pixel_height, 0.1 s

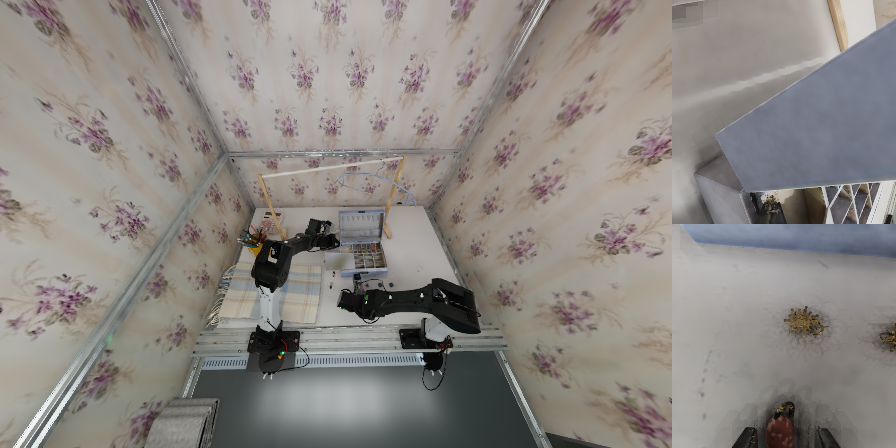R 94 865 286, -6 86 50, 99 0 12, 30. L 18 820 544, 78 58 24, 62 -74 -24, 0. Camera 886, 0 77 64, 100 0 0

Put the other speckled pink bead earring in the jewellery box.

R356298013498498499501 L339246055497499503500
